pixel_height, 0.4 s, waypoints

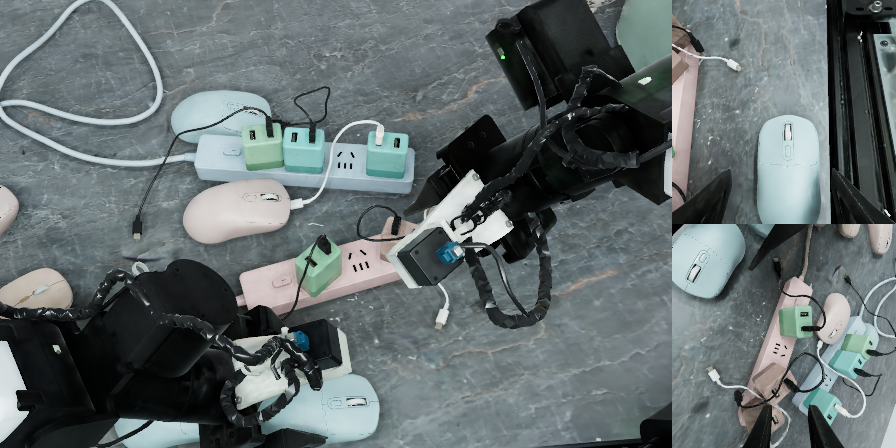R 75 582 339, -57 81 11, -56 -49 67, 25. L -30 669 216, 71 69 14, 16 4 -99, 77. Camera 724, 0 87 50, 100 0 0

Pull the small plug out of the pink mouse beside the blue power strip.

R379181143494512491501 L250343086498494492500
